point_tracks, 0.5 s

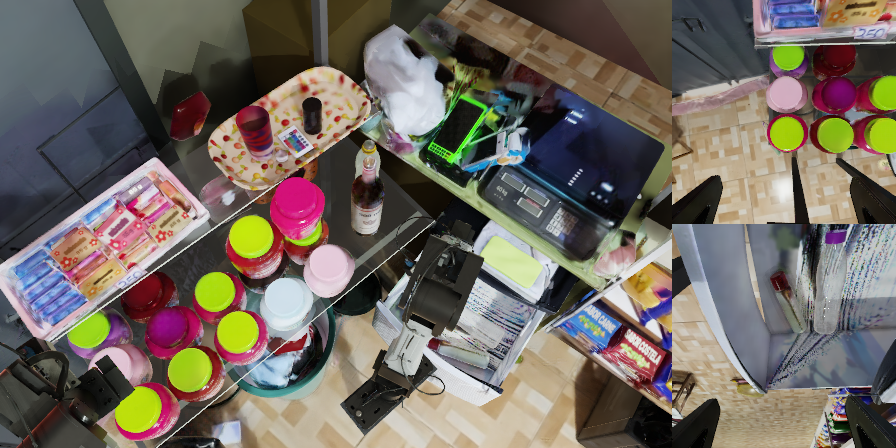R 266 190 1215, 22 60 77, 65 -68 34, 91. L -389 263 792, -32 7 95, 76 -57 30, 92. Camera 1231, 0 -45 -89
0: (445.3, 278.1, 1.123)
1: (434.3, 321.5, 1.196)
2: (460.9, 287.1, 1.234)
10: (71.3, 416.0, 0.678)
11: (117.0, 369.7, 0.808)
12: (51.1, 418.4, 0.775)

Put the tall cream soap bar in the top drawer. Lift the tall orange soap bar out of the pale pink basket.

0: (436.9, 269.2, 1.069)
1: (416.4, 308.2, 1.156)
2: (446.5, 273.8, 1.191)
10: (71.3, 416.0, 0.678)
11: (116.9, 369.7, 0.808)
12: (51.0, 418.4, 0.775)
